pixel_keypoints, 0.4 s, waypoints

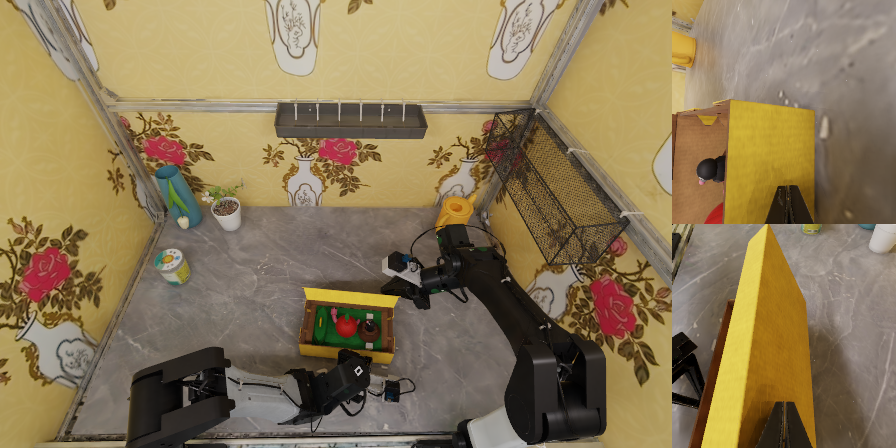R 119 154 744, -82 30 48, 8 -77 63, 0. L 77 334 777, 56 -4 83, -7 99 9, 0. Camera 845, 1 -66 -75

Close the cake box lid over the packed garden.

R596617502548640498547624504
